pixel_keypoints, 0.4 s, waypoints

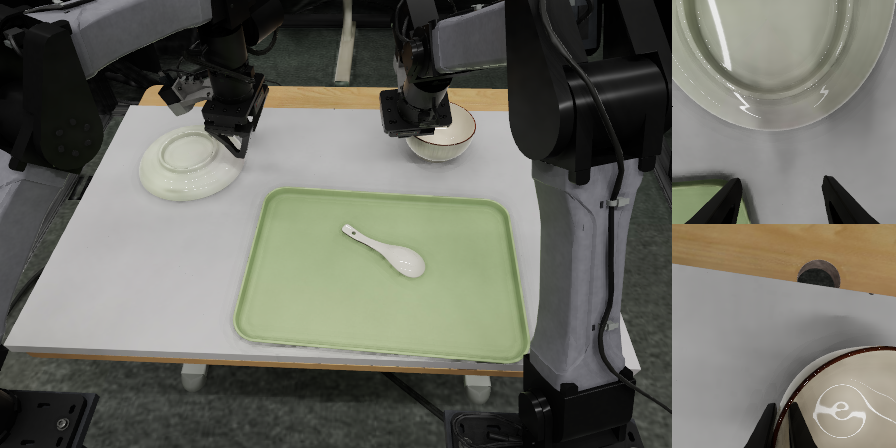R 119 -157 793, -1 19 98, 99 -11 4, 10. L -147 -139 757, 1 60 80, 18 -79 59, 61. Camera 562, -3 -63 -78

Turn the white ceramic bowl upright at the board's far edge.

R582316502553368500583363502 L395281505415352502401400505
